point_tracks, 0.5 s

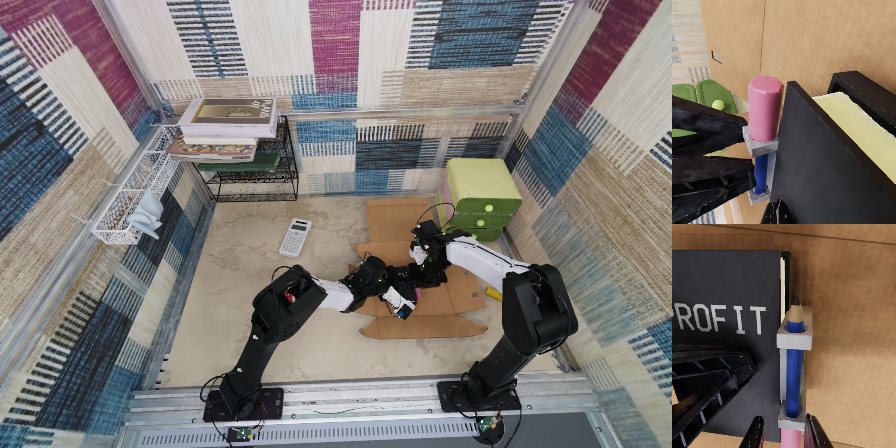R 255 192 890, -12 61 79, 99 -2 17, 25. L 220 182 921, 83 -2 55, -38 71 60, 0. Camera 883, -3 -63 -78
0: (432.6, 266.7, 0.796)
1: (410.9, 286.0, 0.887)
2: (424.5, 285.2, 0.894)
10: (376.2, 285.6, 0.854)
11: (402.6, 282.2, 0.927)
12: (405.9, 278.6, 0.915)

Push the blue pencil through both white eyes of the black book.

0: (436.2, 266.9, 0.775)
1: (414.2, 288.2, 0.862)
2: (428.4, 287.3, 0.870)
10: (377.1, 283.2, 0.847)
11: (404.5, 278.9, 0.917)
12: (407.6, 275.2, 0.905)
